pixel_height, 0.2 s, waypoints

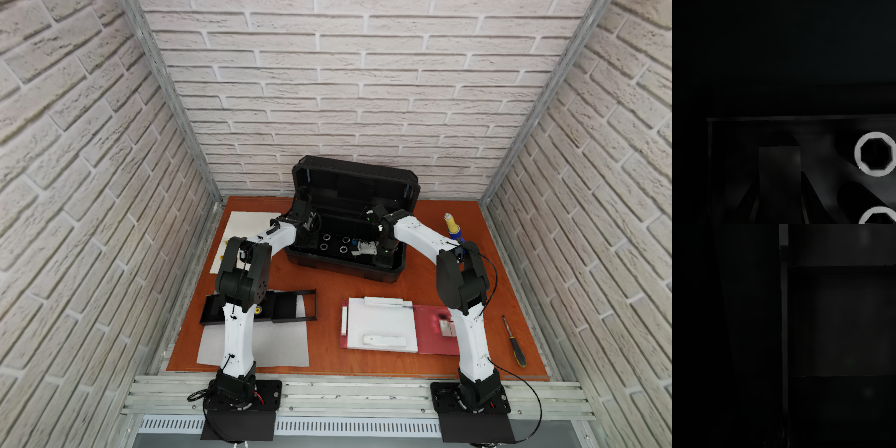R 155 853 513, -10 99 2, 22 0 97, 3. L -91 854 613, 19 88 45, 97 -9 -23, 23. Camera 895, 1 78 63, 100 -1 0

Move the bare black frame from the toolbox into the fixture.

R380258097500500506497 L309234098500500504477
